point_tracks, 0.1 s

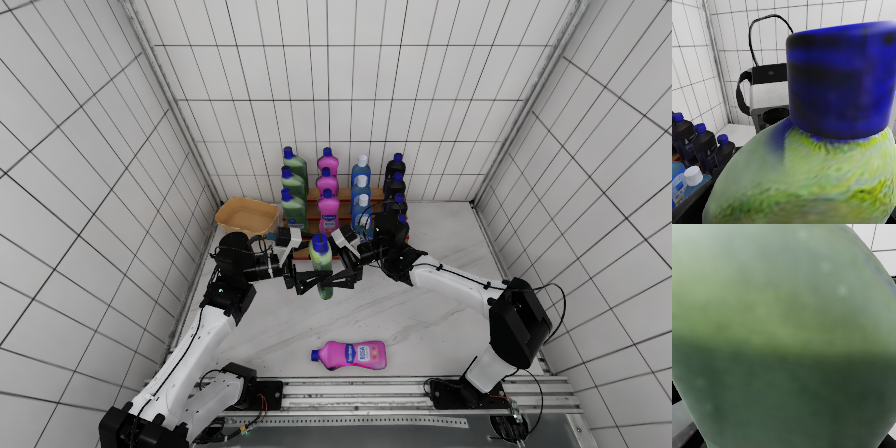R -38 108 648, -93 30 -22, -37 -68 64, 78. L -33 75 620, 97 -19 14, 23 75 -62, 91. Camera 889, -1 -64 -76
0: (365.6, 253.0, 0.675)
1: (327.4, 285.9, 0.617)
2: (313.9, 253.7, 0.679)
10: (268.9, 267.7, 0.603)
11: (326.8, 277.7, 0.586)
12: (317.1, 237.9, 0.655)

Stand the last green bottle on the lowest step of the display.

0: (372.2, 248.0, 0.659)
1: (332.4, 278.6, 0.606)
2: (320.0, 249.0, 0.652)
10: (258.3, 271.9, 0.608)
11: (315.0, 283.7, 0.587)
12: (307.9, 244.0, 0.661)
